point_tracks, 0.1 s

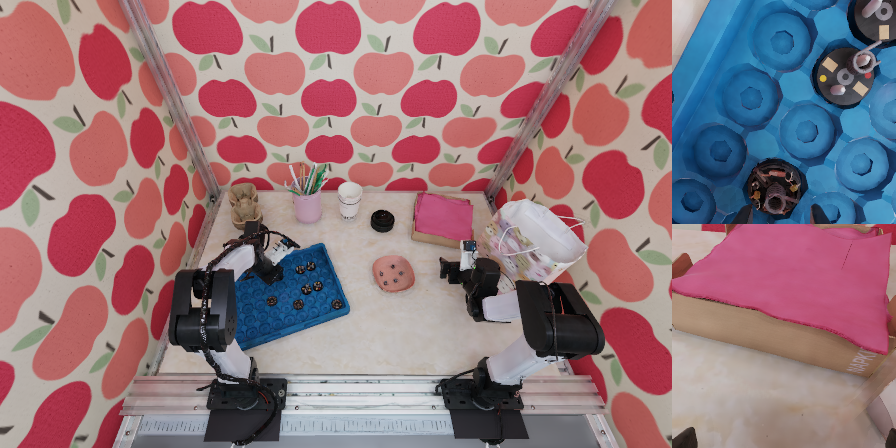R 402 118 956, 2 -43 90, 100 -4 -4, 93. L -195 165 939, 21 39 89, 76 50 -40, 29. Camera 875, 0 -63 -78
0: (471.4, 281.6, 0.848)
1: (439.5, 260.1, 0.959)
2: (474.1, 259.0, 0.954)
10: (259.7, 264.7, 0.832)
11: (281.3, 278.9, 0.929)
12: (271.1, 270.4, 0.949)

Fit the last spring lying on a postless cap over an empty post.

0: (471.4, 281.5, 0.848)
1: (439.5, 260.0, 0.958)
2: (474.1, 258.9, 0.954)
10: (260.7, 265.6, 0.841)
11: (282.0, 280.1, 0.937)
12: (272.1, 271.5, 0.958)
